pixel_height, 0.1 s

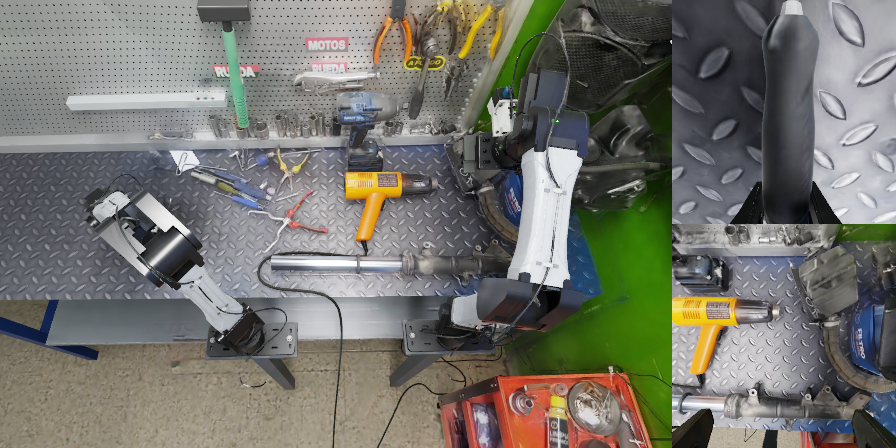R 306 628 486, -1 88 48, 100 0 3, 92. L -445 916 393, -2 100 0, 100 2 4, 28. Camera 949, 0 88 47, 100 -1 0

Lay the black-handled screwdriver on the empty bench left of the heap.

R487158322 L162261021499501496472
